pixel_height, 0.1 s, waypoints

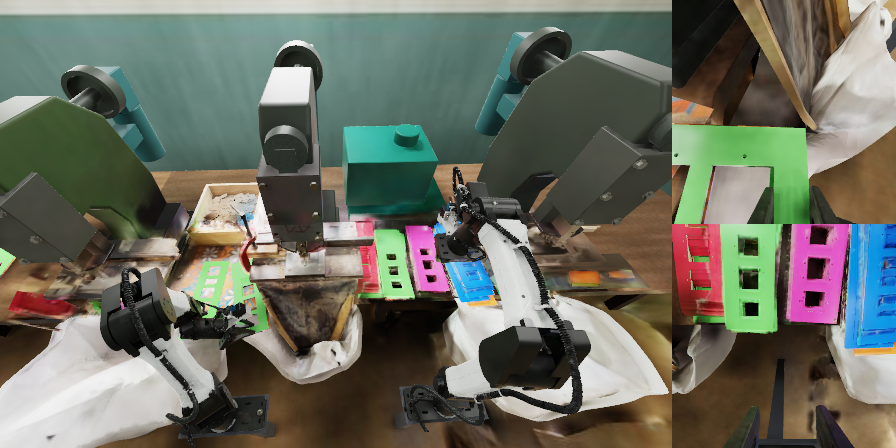R 297 592 400, -1 97 24, 100 0 5, 35. L -267 848 300, 78 59 20, 32 -10 -94, 22. Camera 873, 0 75 66, 100 0 0

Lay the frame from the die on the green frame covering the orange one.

R445258280501500500501 L251328019502499502478
